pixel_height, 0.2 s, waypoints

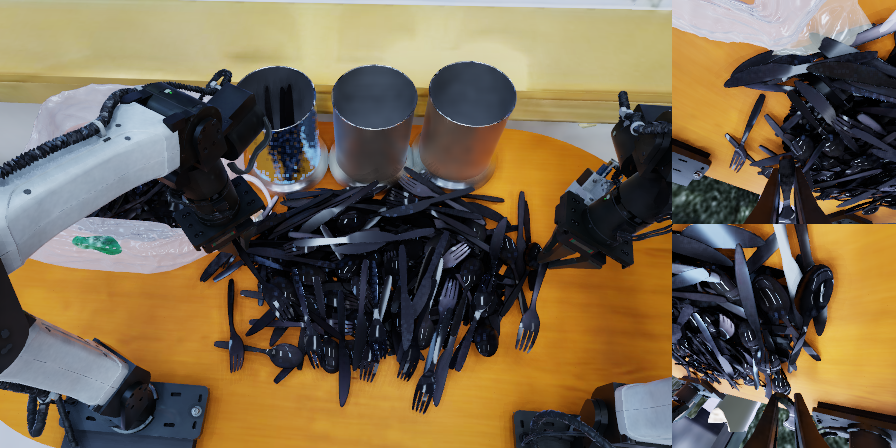R 276 624 272, -41 91 -8, 85 34 -39, 13. L -160 615 294, 8 99 -12, 81 1 59, 11. Camera 729, -3 88 47, 100 3 0

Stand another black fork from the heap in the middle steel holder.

R550258104501500500496 L248224135511503500495
